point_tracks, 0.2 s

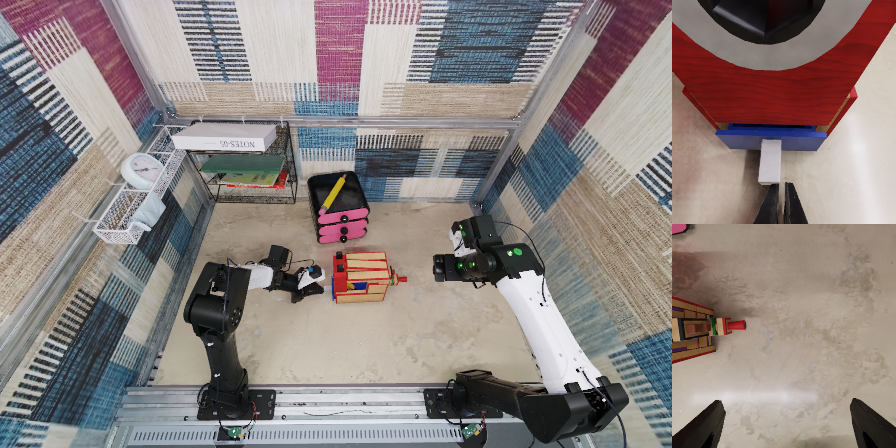R 314 125 773, -1 24 97, 100 0 1, 89. L -55 223 960, 83 32 45, 6 76 -64, 3. Camera 911, 1 -63 -78
0: (472.9, 266.0, 0.656)
1: (431.9, 270.3, 0.772)
2: (472.0, 270.2, 0.773)
10: (287.1, 282.4, 0.905)
11: (319.7, 293.4, 0.953)
12: (319.5, 287.3, 0.967)

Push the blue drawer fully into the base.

0: (472.7, 266.0, 0.657)
1: (431.8, 270.3, 0.773)
2: (471.9, 270.2, 0.773)
10: (290.4, 281.4, 0.909)
11: (322.7, 291.7, 0.958)
12: (322.4, 285.7, 0.972)
